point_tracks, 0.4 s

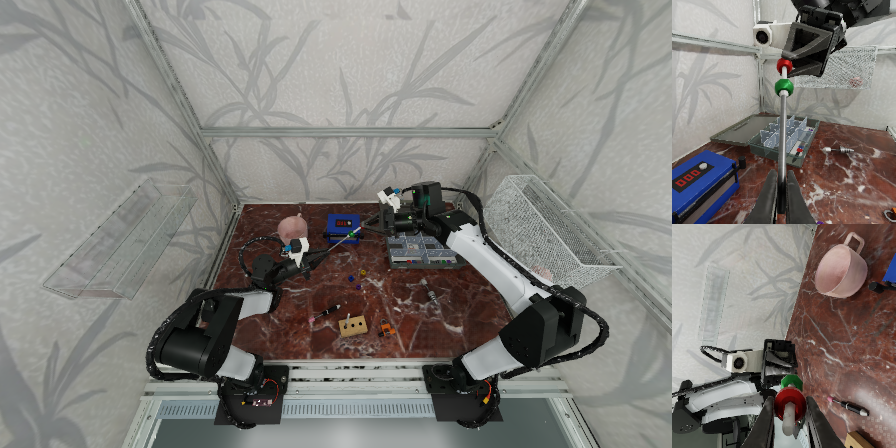R 90 5 641, -91 10 40, 41 34 85, 20. L -32 89 673, 92 -37 14, 38 72 -59, 6. Camera 798, -1 -63 -77
0: (407.6, 221.6, 0.593)
1: (363.9, 223.4, 0.624)
2: (367.7, 227.9, 0.658)
10: (289.8, 267.3, 0.656)
11: (327.3, 255.5, 0.666)
12: (324.5, 249.0, 0.681)

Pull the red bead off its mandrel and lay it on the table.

0: (416.3, 214.3, 0.586)
1: (372.8, 215.9, 0.631)
2: (374.7, 218.4, 0.648)
10: (288.1, 267.0, 0.660)
11: (325.1, 254.4, 0.673)
12: (322.9, 249.4, 0.685)
